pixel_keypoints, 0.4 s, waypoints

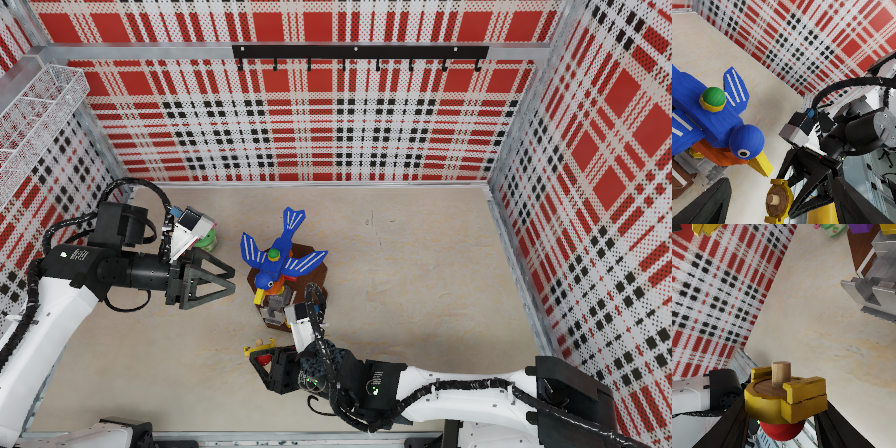R -130 240 702, -84 -8 54, 52 17 83, 45. L -182 95 653, 94 15 29, 25 24 -94, 68. Camera 876, 1 -64 -77

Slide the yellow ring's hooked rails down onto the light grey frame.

R455718492418664559423672497 L320571580395589603381610577
